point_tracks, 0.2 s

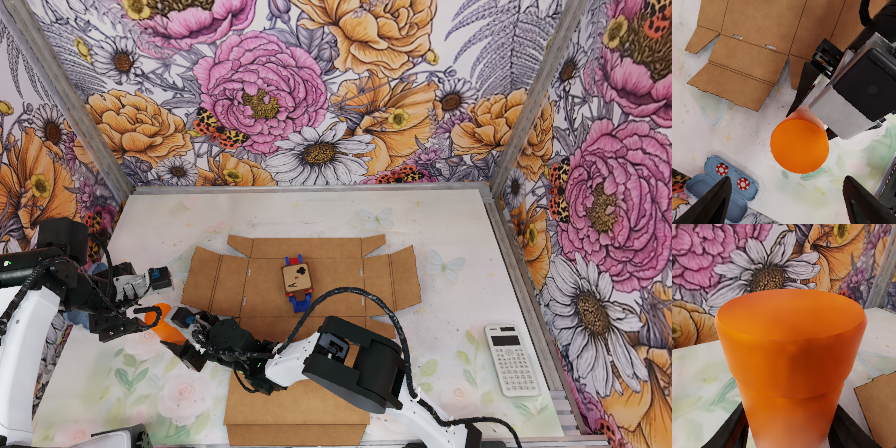R -341 226 824, -92 -19 33, 36 -72 60, 53. L -368 156 736, 24 37 90, 33 84 -43, 78. Camera 897, 0 -63 -77
0: (221.0, 348.4, 0.784)
1: (163.1, 347.0, 0.802)
2: (184.2, 316.6, 0.846)
10: (89.0, 294.0, 0.628)
11: (143.4, 332.1, 0.714)
12: (137.4, 283.5, 0.757)

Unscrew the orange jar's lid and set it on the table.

0: (221.0, 348.4, 0.784)
1: (169.2, 338.3, 0.814)
2: (178.5, 324.8, 0.834)
10: (91.2, 294.9, 0.635)
11: (146.7, 333.6, 0.718)
12: (140.9, 285.7, 0.764)
